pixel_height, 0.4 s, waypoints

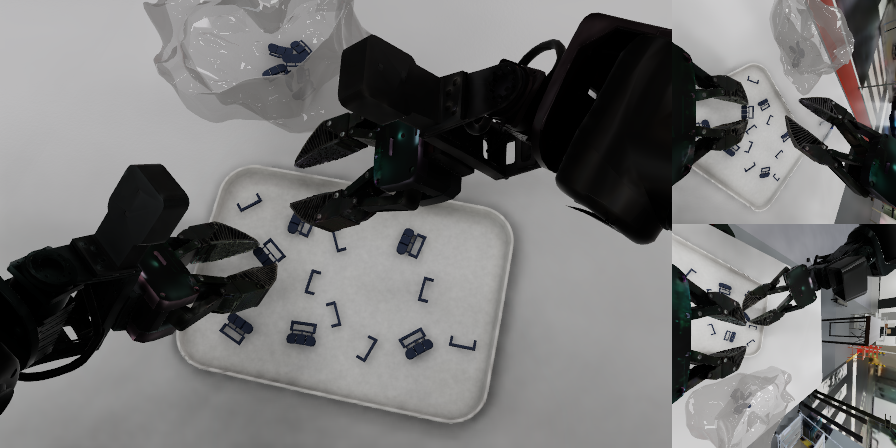R -84 743 340, -75 65 10, 10 -3 99, 37. L -134 810 294, 57 72 41, 62 -5 -78, 27. Camera 852, -7 92 37, 100 7 0

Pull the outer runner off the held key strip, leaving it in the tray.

R306214085499482495501 L253257045505524496489
